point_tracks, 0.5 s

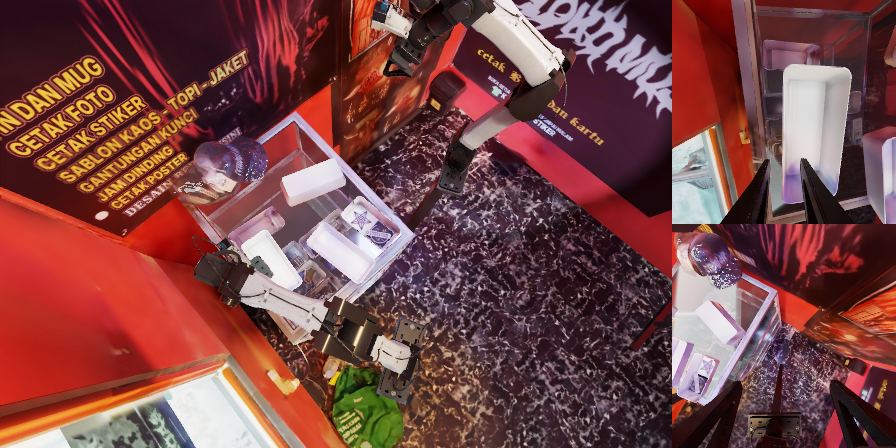R 141 -409 859, -47 8 88, 34 -90 26, 92. L -215 132 940, -5 -1 100, 78 -62 3, 32. Camera 1022, 0 -29 -96
0: (427.5, 29.4, 0.753)
1: (386.4, 75.4, 0.844)
2: (399.9, 39.8, 0.874)
10: (246.7, 280.6, 0.820)
11: (263.5, 267.0, 0.941)
12: (248.2, 279.1, 0.939)

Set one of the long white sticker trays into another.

10: (247.2, 279.1, 0.826)
11: (264.6, 265.0, 0.946)
12: (249.2, 276.9, 0.946)
